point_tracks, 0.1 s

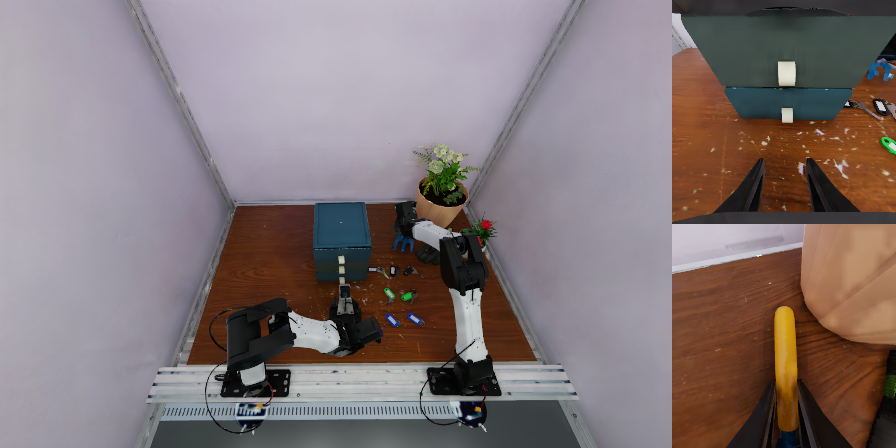R 311 20 1083, 26 1 97, 94 21 -25, 18. L 24 261 847, -5 -41 91, 100 -4 4, 44. Camera 867, -1 -65 -76
0: (407.1, 228.6, 0.967)
1: (402.1, 227.5, 1.088)
2: (410.9, 229.4, 1.078)
10: (346.2, 327.3, 0.738)
11: (352.2, 299.1, 0.848)
12: (333.8, 300.1, 0.845)

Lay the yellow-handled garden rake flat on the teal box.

0: (408.3, 225.2, 0.947)
1: (403.8, 223.7, 1.067)
2: (409.8, 225.1, 1.061)
10: (346.1, 327.3, 0.738)
11: (352.2, 299.2, 0.848)
12: (333.7, 300.1, 0.845)
